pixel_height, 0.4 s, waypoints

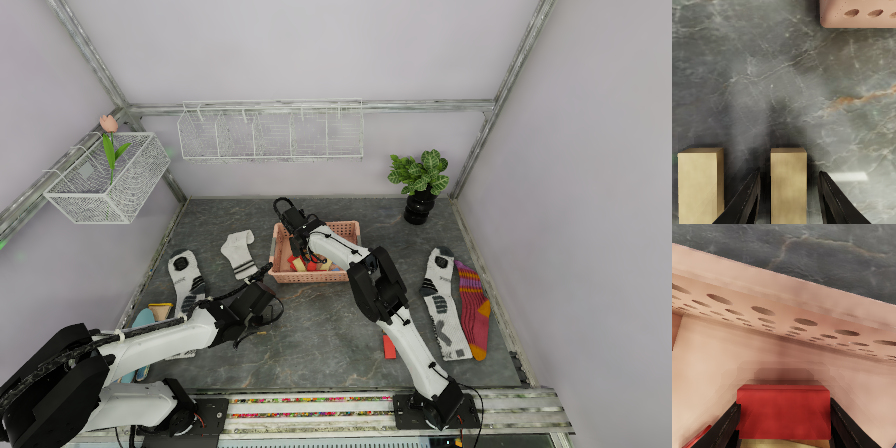R -105 762 529, -9 87 49, 97 -4 25, 58. L -219 773 283, 5 91 42, 100 -6 0, 43. Camera 790, 0 77 64, 100 0 0

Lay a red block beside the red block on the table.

R314242108496474496458 L262315028500500500501
